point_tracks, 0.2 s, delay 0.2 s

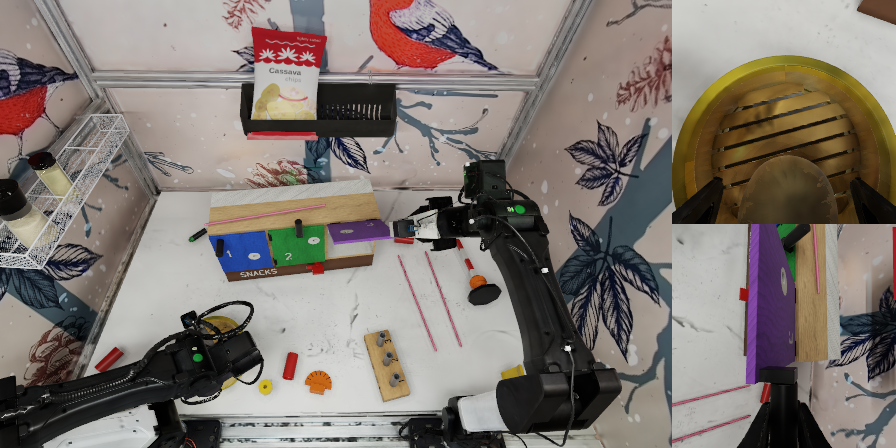R 154 3 731, -58 5 81, -10 -99 -1, 17. L -283 300 793, -30 14 94, 86 -39 33, 87. Camera 883, 2 -63 -77
0: (459.1, 222.4, 0.633)
1: (410.2, 234.3, 0.731)
2: (408.5, 216.9, 0.730)
10: (209.7, 369.1, 0.679)
11: (234.4, 343.8, 0.810)
12: (188.5, 367.9, 0.775)

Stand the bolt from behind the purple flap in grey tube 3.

0: (459.1, 222.3, 0.633)
1: (409.8, 230.2, 0.731)
2: (408.9, 220.7, 0.730)
10: (203.3, 360.6, 0.628)
11: (231.5, 333.1, 0.759)
12: (182.1, 358.3, 0.726)
